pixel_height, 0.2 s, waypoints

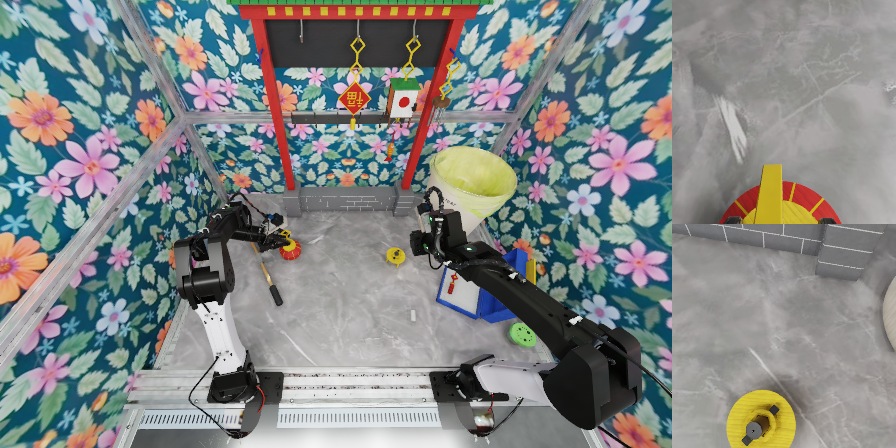R 261 606 431, -10 68 73, 98 -6 19, 30. L -178 694 477, 84 51 16, 18 1 -98, 31. Camera 799, 0 78 62, 100 0 0

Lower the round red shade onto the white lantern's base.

R407249131490485504499 L287239106500501498499
